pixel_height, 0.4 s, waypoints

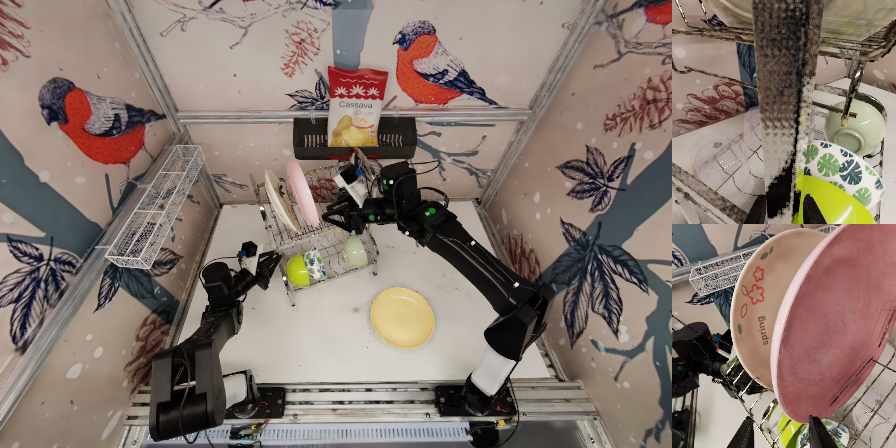R -19 511 458, -93 30 22, 29 22 93, 30. L -185 697 455, 62 11 77, 78 -2 -63, 21. Camera 898, 0 77 64, 100 1 0

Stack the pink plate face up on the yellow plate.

R329209402504497504501 L275255204503500501479
